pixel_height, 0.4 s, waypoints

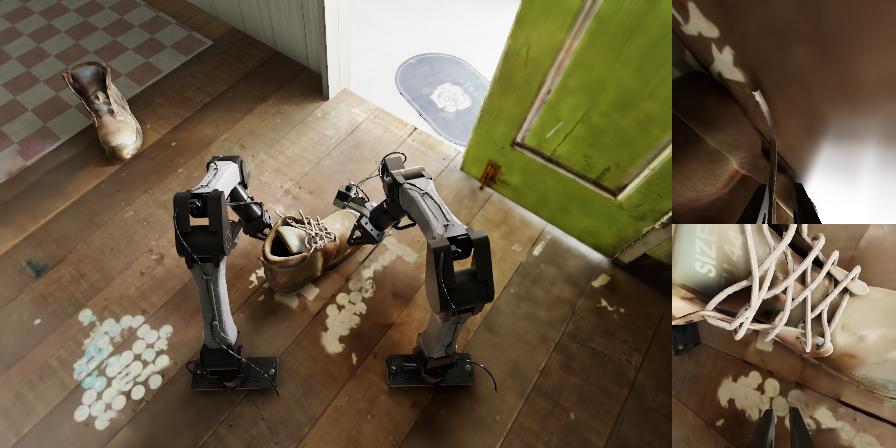R 18 854 457, -64 76 -12, 35 43 83, 13. L -201 957 518, 48 82 -33, -21 47 86, 19. Camera 1008, -2 86 51, 100 3 0

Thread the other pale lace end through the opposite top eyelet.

R352239154500500500499 L277246031498502501501
